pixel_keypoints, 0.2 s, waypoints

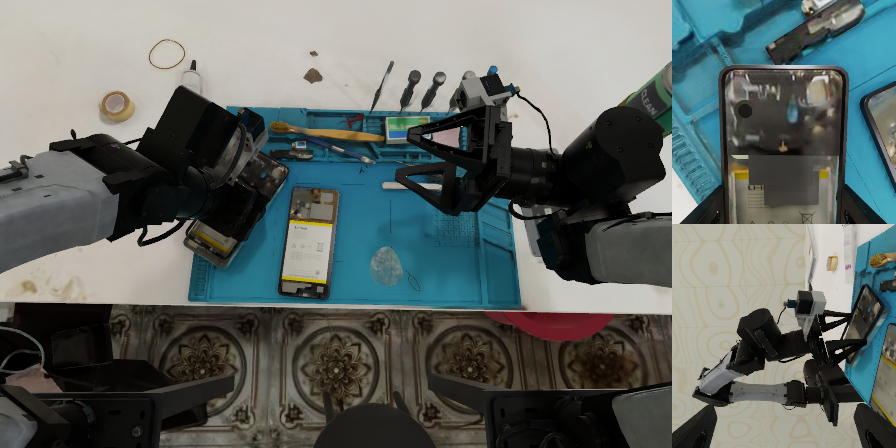R 84 -72 461, -98 -16 6, 1 31 95, 94. L -141 -34 598, 17 1 99, 85 50 -15, 74. Camera 587, 0 -29 -96

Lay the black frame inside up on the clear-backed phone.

R685427500585360495568435504 L360454500433493498372438502
